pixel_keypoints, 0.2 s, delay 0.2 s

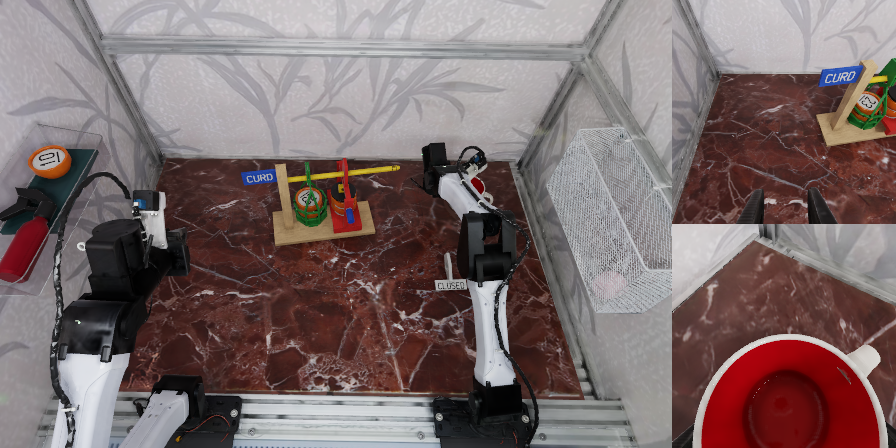R 367 -91 1142, 66 5 75, 52 69 -50, 95. L -293 18 727, 1 -44 90, 100 1 0, 28. Camera 945, 1 -57 -82

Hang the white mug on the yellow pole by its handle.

R610441499613428500643471499 L311569500354515500325515500
